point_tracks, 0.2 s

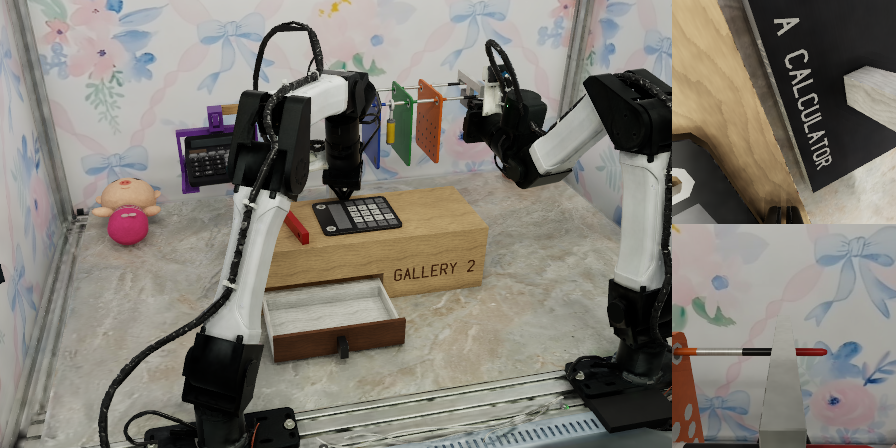R 271 -232 1314, -23 -58 78, 97 -11 20, 10. L 15 -56 1256, 3 66 75, 10 -75 65, 0. Camera 701, 0 -87 -49
0: (500.1, 134.3, 1.220)
1: (467.3, 105.8, 1.311)
2: (481.6, 104.6, 1.317)
10: (342.7, 146.3, 1.166)
11: (344.5, 190.4, 1.263)
12: (343.6, 198.1, 1.250)

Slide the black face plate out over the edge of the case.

0: (487.2, 134.2, 1.215)
1: (459.0, 105.2, 1.308)
2: (468.8, 104.5, 1.312)
10: (340.7, 148.3, 1.170)
11: (343.6, 191.5, 1.268)
12: (342.6, 199.3, 1.255)
